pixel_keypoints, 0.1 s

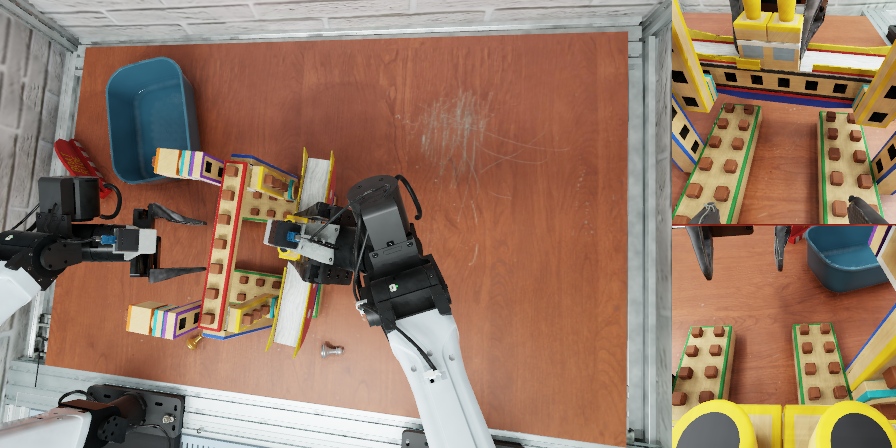R -56 22 562, -76 -10 65, 19 -98 6, 63. L -220 35 596, 98 2 22, 0 100 -10, 67. Camera 696, -17 -10 -98

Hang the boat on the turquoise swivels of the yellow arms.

R525541500460545502465503498 L281531500362576500364490501
